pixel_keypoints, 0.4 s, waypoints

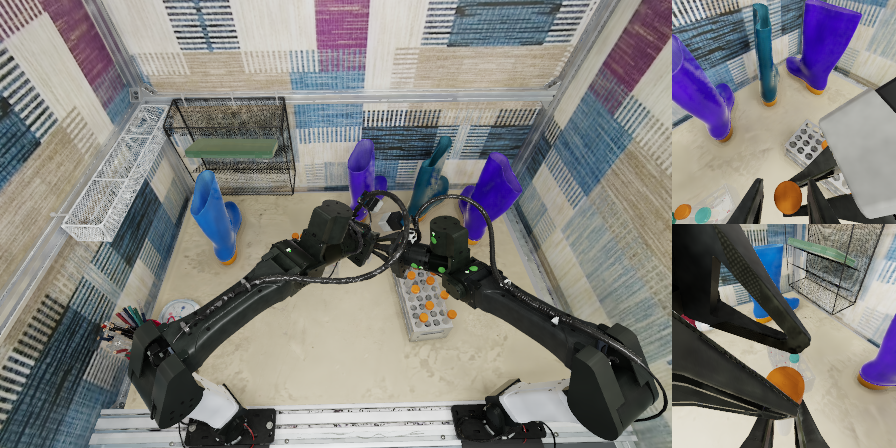R 89 51 782, -83 -17 53, 49 -68 54, 14. L 77 18 745, 62 -21 76, 72 54 -44, 30. Camera 889, -1 -62 -78

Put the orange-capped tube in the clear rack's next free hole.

R586549500535538502539526497 L502534507543526507525505511
